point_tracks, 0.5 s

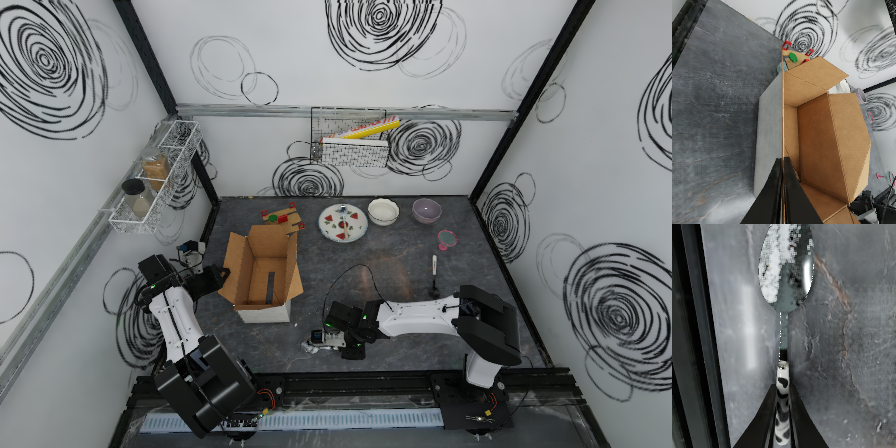R 23 365 825, -27 62 74, -1 -77 64, 13. L -318 139 799, 33 -16 93, 86 -36 -36, 3. Camera 884, 2 -64 -77
0: (356.9, 333.8, 0.737)
1: (343.8, 353.0, 0.815)
2: (343.5, 341.3, 0.836)
10: (191.2, 287.8, 0.687)
11: (228.1, 271.1, 0.795)
12: (222.3, 273.5, 0.803)

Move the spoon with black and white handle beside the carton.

0: (356.9, 333.8, 0.737)
1: (343.7, 351.8, 0.817)
2: (343.4, 342.4, 0.834)
10: (191.9, 288.8, 0.687)
11: (228.7, 272.9, 0.795)
12: (223.8, 275.1, 0.802)
